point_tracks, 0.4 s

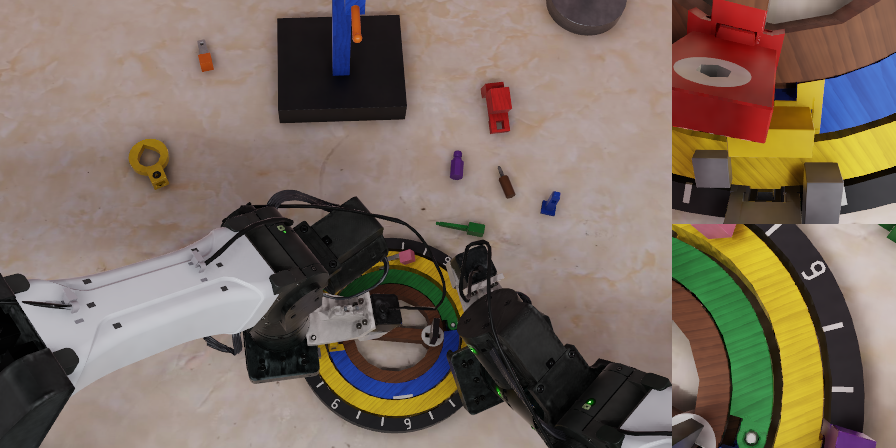R 143 116 835, -22 -18 96, 92 -37 14, 0. L -57 127 830, -4 40 92, 14 91 -39, 29. Camera 845, 0 -39 -92
0: (525.9, 377.8, 0.720)
1: (465.4, 339.9, 0.833)
2: (482.7, 332.3, 0.836)
10: (277.2, 312.3, 0.720)
11: (283.6, 370.7, 0.820)
12: (278.0, 324.2, 0.840)

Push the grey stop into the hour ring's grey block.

0: (527.4, 381.9, 0.722)
1: (467.3, 348.0, 0.837)
2: (484.4, 340.1, 0.840)
10: (276.6, 312.2, 0.720)
11: (284.6, 365.7, 0.822)
12: (280.8, 330.2, 0.837)
